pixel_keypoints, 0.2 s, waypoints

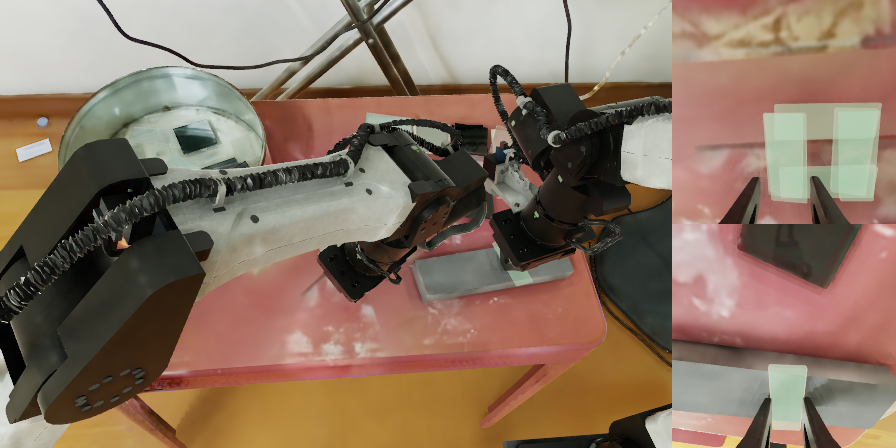R 232 45 609, -3 49 87, 94 -27 19, 22. L 21 61 610, -19 34 92, 75 -55 36, 35. Camera 582, 3 -49 -87

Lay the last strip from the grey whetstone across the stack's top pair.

R723475484667550490692538488 L542518470533543476504580480
